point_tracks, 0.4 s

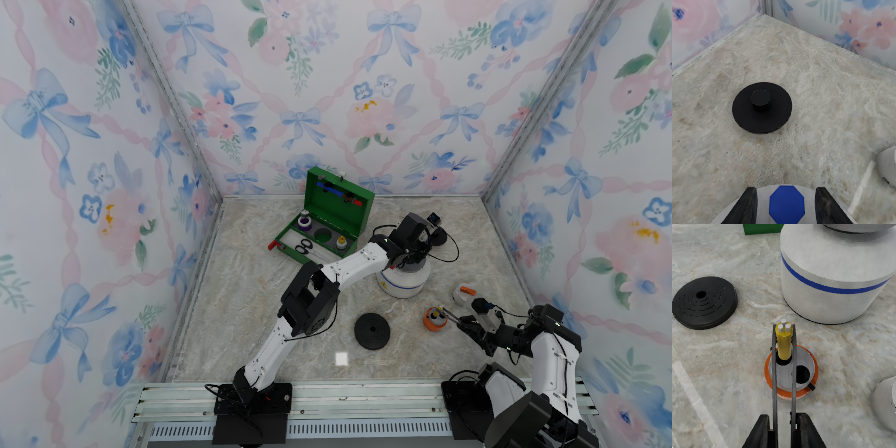R 354 277 779, -61 -2 79, 64 -60 48, 20. L 281 60 899, 65 -3 76, 60 63 -49, 39. Camera 902, 1 -61 -79
0: (510.6, 338.2, 0.684)
1: (459.9, 329.1, 0.769)
2: (466.0, 318.0, 0.788)
10: (406.4, 245.8, 0.808)
11: (430.5, 248.8, 0.884)
12: (416.7, 236.7, 0.913)

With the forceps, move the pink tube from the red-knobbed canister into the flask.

0: (508.2, 339.6, 0.692)
1: (458.7, 329.8, 0.779)
2: (464.3, 319.7, 0.796)
10: (404.2, 242.7, 0.773)
11: (429.3, 246.3, 0.850)
12: (414.9, 233.6, 0.879)
